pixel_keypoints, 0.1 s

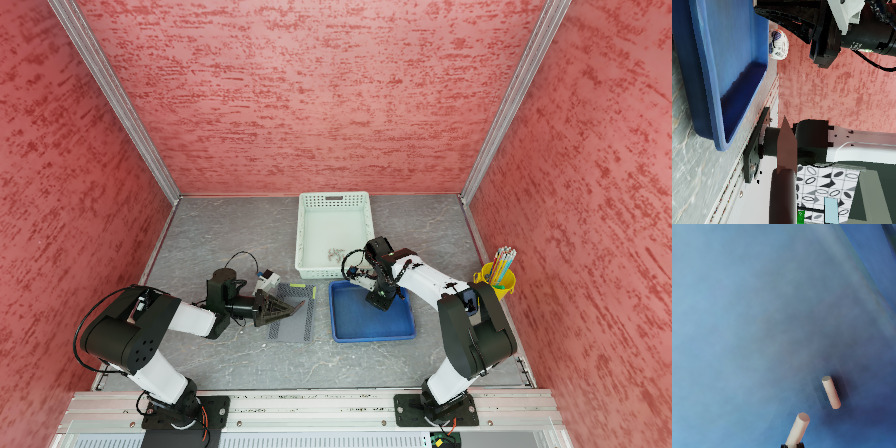R 127 226 912, -5 55 83, 53 -69 49, 4. L -126 234 827, 99 12 8, 14 -65 -75, 9. Camera 888, 0 -64 -77

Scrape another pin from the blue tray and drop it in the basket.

R537587439527614449529607445 L408623500454628504453633496
